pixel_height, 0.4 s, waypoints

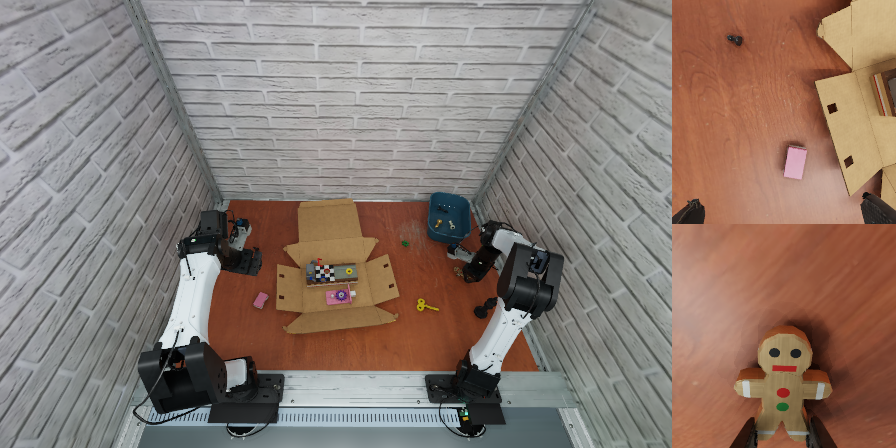R 495 882 472, 0 100 -2, 73 2 69, 31. L -263 699 418, 7 91 41, 98 0 -17, 85. Camera 901, 1 78 63, 100 -1 0

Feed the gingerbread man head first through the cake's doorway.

R469278015500499499495 L245263202500500500499
